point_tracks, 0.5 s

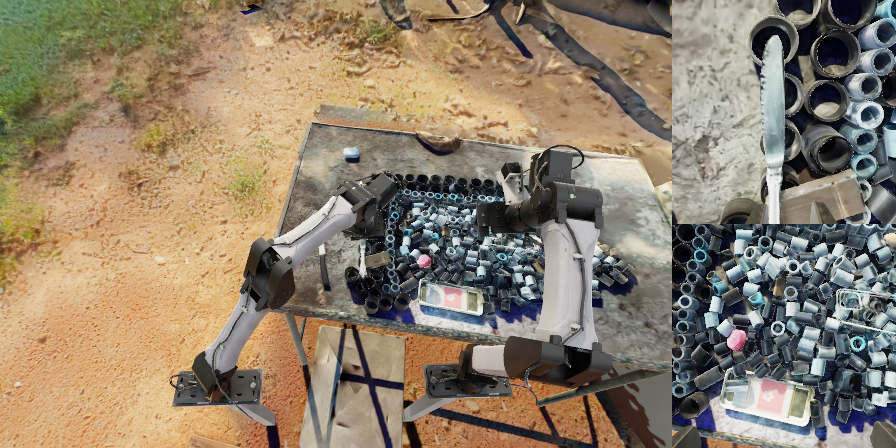R 361 -3 794, -3 12 99, 100 -2 3, 92. L 82 28 992, 13 31 94, 99 -5 -12, 24. Camera 955, 0 -55 -83
0: (527.7, 214.8, 0.675)
1: (472.6, 223.2, 0.792)
2: (521.9, 222.4, 0.796)
10: (362.5, 219.9, 0.879)
11: (373.1, 233.4, 0.990)
12: (357.3, 234.2, 0.995)

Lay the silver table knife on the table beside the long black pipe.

10: (363.0, 220.6, 0.882)
11: (373.4, 234.4, 0.992)
12: (357.9, 235.2, 0.998)
